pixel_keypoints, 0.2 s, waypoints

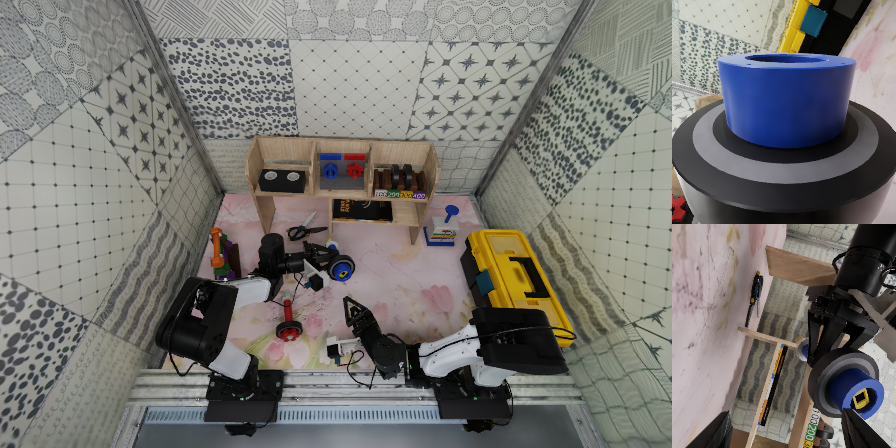R 43 227 754, -47 -60 64, -27 -59 -76, 70. L -4 96 803, 97 -12 22, -1 86 51, 24. Camera 881, 1 -62 -78

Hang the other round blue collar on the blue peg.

R537668495515618494510598479 L458563512498556507499551518
